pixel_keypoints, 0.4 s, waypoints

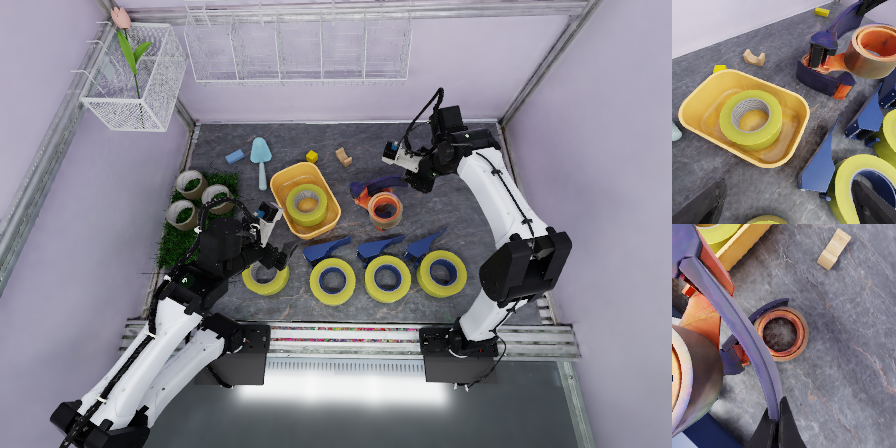R 185 -121 776, -37 13 92, 37 -89 28, 3. L -130 20 704, 54 -36 76, 78 55 -30, 91. Camera 851, -3 -38 -93

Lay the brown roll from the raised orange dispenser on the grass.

R581420473551439479553432475 L431544530485533514451491518
